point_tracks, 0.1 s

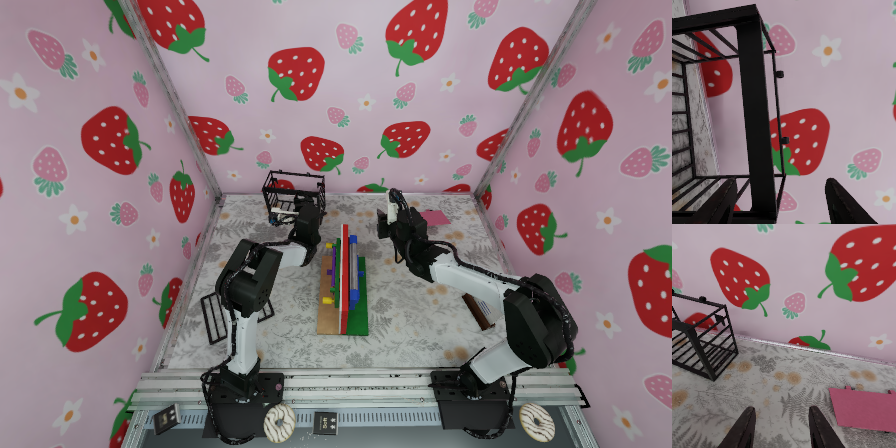R 152 -41 843, -21 -59 78, 97 -19 12, 35. L -128 -83 944, -30 -69 66, 12 -71 -69, 59. Camera 878, 0 -62 -78
0: (400.3, 234.7, 0.749)
1: (376.4, 212.4, 0.840)
2: (393.5, 209.1, 0.846)
10: (306.8, 223.9, 0.865)
11: (299.4, 191.0, 0.917)
12: (298.8, 208.7, 0.971)

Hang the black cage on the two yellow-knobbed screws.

0: (400.3, 234.7, 0.749)
1: (376.5, 212.4, 0.840)
2: (393.5, 209.1, 0.846)
10: (305.8, 227.6, 0.896)
11: (293.7, 195.1, 0.934)
12: (295.9, 210.6, 0.996)
